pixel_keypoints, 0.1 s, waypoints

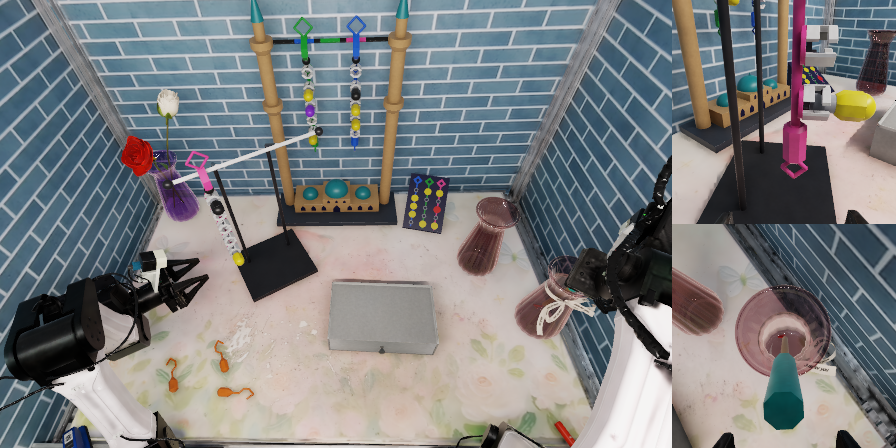R 435 96 601, 34 13 93, 82 44 -36, 50. L -321 109 836, 82 -45 36, 58 59 -56, 55. Camera 847, -3 -65 -76

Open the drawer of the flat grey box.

R783583431732566446782604435 L312610499370588497358553502
